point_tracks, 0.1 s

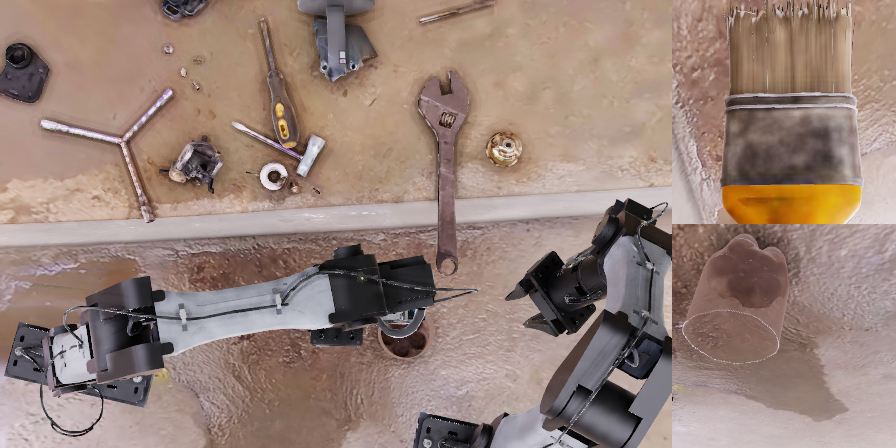R 268 122 1207, -48 35 80, 59 81 -1, 44. L -9 119 1134, -12 20 97, -2 98 -21, 19. Camera 1467, 0 -17 -99
0: (581.0, 284.2, 1.111)
1: (508.7, 290.9, 1.208)
2: (534.9, 326.7, 1.207)
10: (340.6, 302.1, 1.017)
11: (328.9, 326.3, 1.130)
12: (329.4, 297.7, 1.138)

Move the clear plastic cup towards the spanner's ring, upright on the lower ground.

0: (598.9, 281.3, 1.128)
1: (522.4, 284.4, 1.220)
2: (543.8, 323.5, 1.219)
10: (372.4, 311.9, 1.044)
11: (352.8, 324.6, 1.158)
12: (353.6, 310.1, 1.162)
